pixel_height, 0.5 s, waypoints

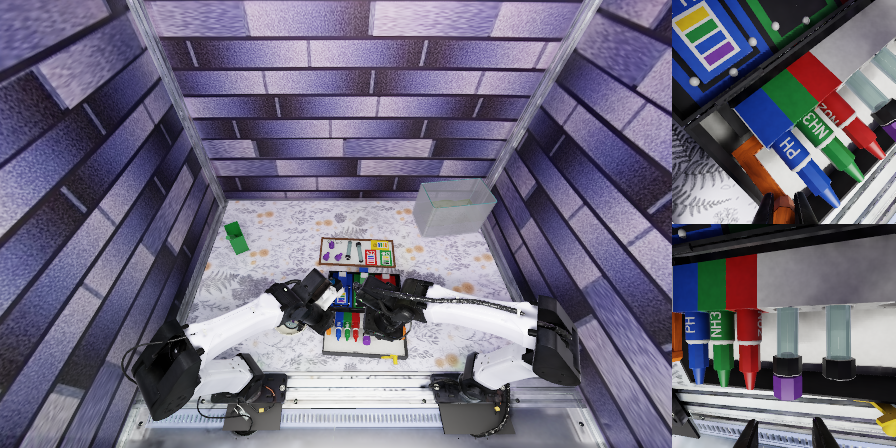R 103 778 258, -26 97 -1, 95 25 -18, 31. L -20 803 296, 44 89 8, 72 -30 -62, 14. Camera 886, 0 76 65, 100 0 0

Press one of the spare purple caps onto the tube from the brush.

R379302112515521490499 L329323083500500500486
